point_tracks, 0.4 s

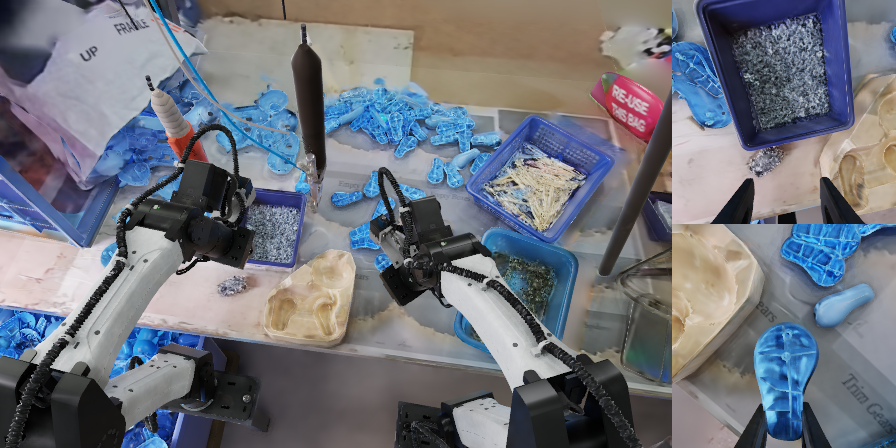R 115 104 806, -19 25 95, 82 -50 29, 24. L -178 42 796, 17 18 97, 94 27 -22, 46. Camera 851, -2 -49 -87
0: (422.7, 270.9, 0.692)
1: (388.9, 286.7, 0.799)
2: (407.1, 274.1, 0.812)
10: (208.6, 237.5, 0.680)
11: (254.8, 252.4, 0.789)
12: (222.5, 242.1, 0.804)

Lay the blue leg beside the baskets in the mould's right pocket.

0: (402.0, 287.5, 0.661)
1: (374.5, 298.6, 0.772)
2: (389.7, 289.7, 0.780)
10: (229.5, 199.5, 0.693)
11: (267.7, 219.7, 0.806)
12: (233.2, 212.8, 0.815)
